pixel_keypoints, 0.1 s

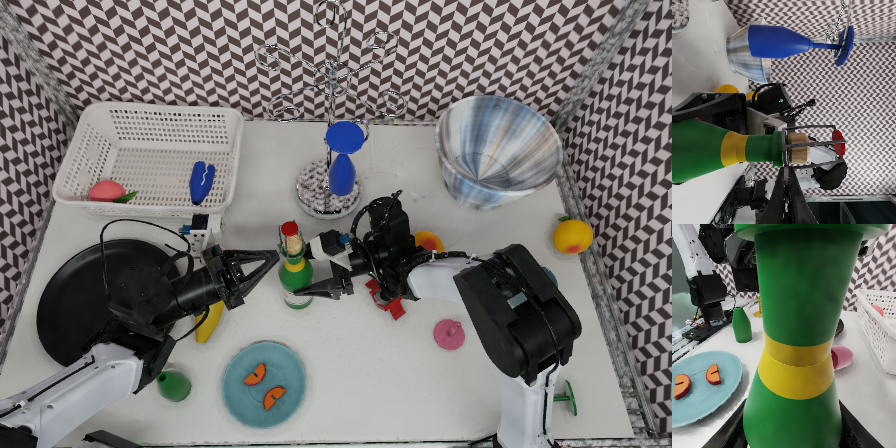R -67 88 806, -97 24 -1, -22 -87 43, 60. L -100 52 699, 89 -39 25, 3 -47 -88, 2. Camera 851, 3 -49 -87

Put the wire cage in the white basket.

R528551500464591511460559490 L353586454432529455433537450
